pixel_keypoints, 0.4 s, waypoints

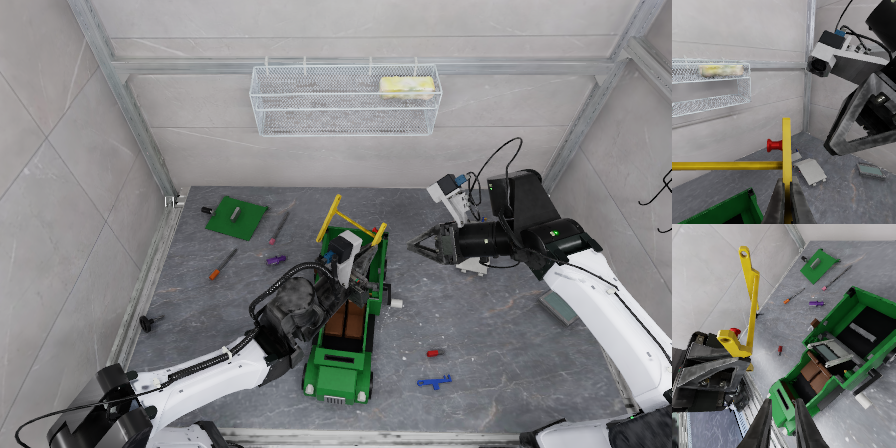R 143 37 707, -82 10 56, 55 -8 83, 18. L 62 47 703, 66 -65 39, 75 50 -43, 6. Camera 899, 0 -63 -78

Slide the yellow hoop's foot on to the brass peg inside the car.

R641512475565515466575511475 L490611502539544505530536501
